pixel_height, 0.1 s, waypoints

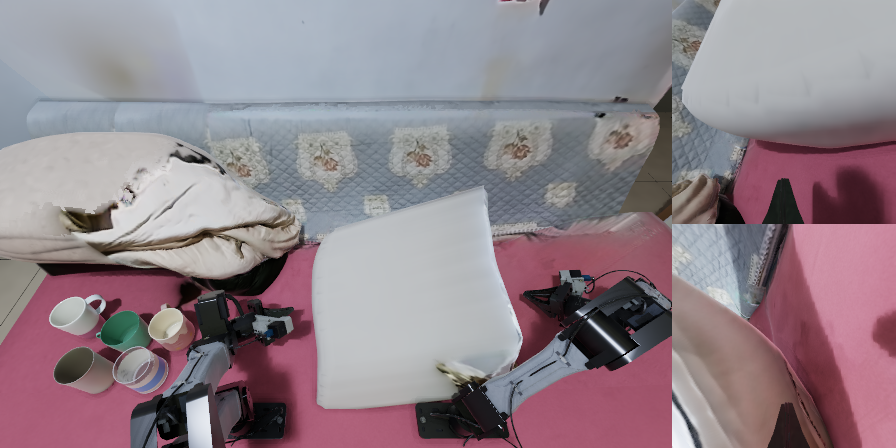R 508 758 380, -62 52 59, 41 86 -32, 0. L -116 747 332, 81 30 51, 22 65 -73, 0. Camera 885, 0 77 63, 100 0 0

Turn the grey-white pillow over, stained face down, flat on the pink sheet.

R528298129500496500500 L289313130506503502500
